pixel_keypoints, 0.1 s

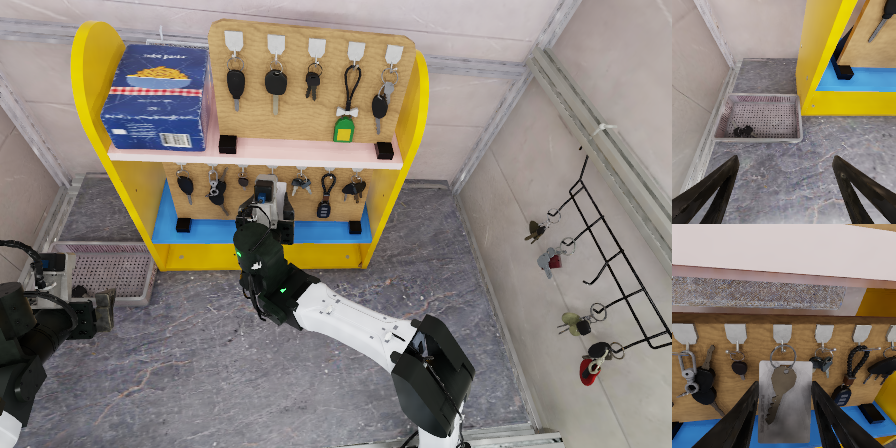R -127 -52 714, 1 -79 62, 100 7 7, 53. L -452 127 653, -15 -31 94, 99 1 16, 92. Camera 861, 14 -57 -81

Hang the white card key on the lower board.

R428534502418456500452459501 L209665500285605501213606499
